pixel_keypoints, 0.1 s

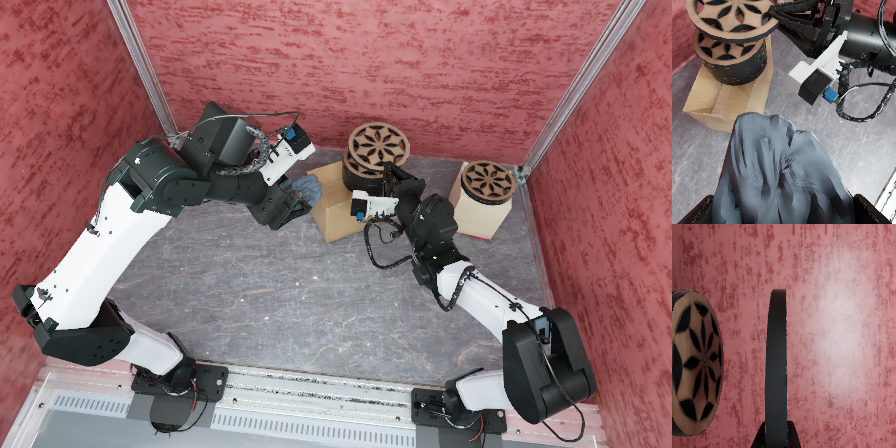R 112 -118 808, -33 -83 44, 6 -49 -87, 9. L -74 -51 655, 57 6 82, 57 69 -45, 74. Camera 904, 3 -56 -83

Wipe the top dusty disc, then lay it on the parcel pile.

R572492534548433535549424547 L403441500465472514450441486
